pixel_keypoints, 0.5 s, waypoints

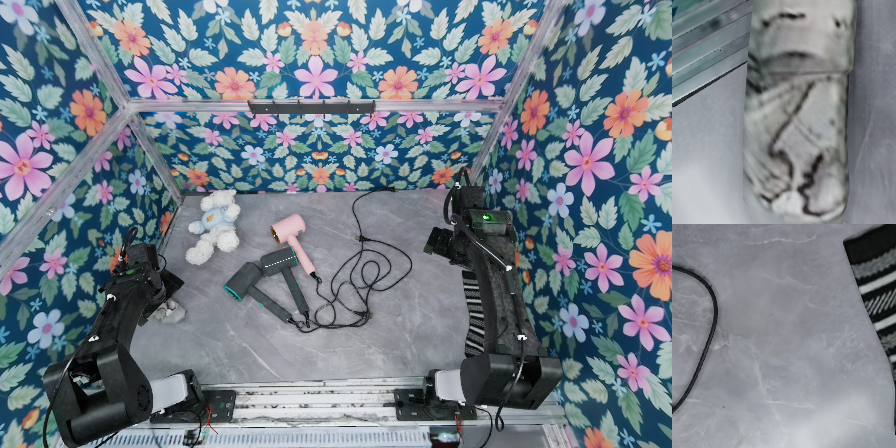R 295 84 749, 17 34 93, 88 38 -29, 96. L -501 214 824, -40 38 83, 50 -67 55, 96. Camera 883, 1 -62 -78

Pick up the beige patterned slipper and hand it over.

R626530500593535500638563500 L330620604349606590317651598
